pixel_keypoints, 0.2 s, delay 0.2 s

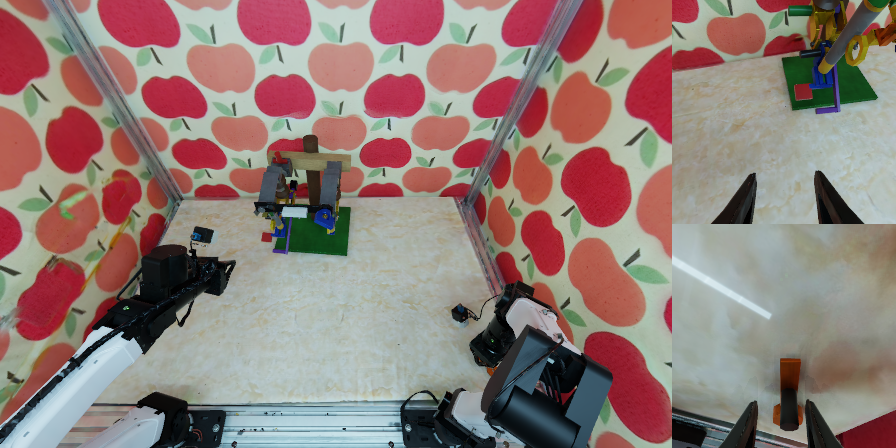R 380 341 717, 6 74 67, 84 -40 37, 36. L -280 97 693, 20 -26 94, 97 18 -15, 44. Camera 798, 0 -65 -76

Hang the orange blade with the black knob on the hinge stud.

R663664502639707503655686506 L354592500400562499375554501
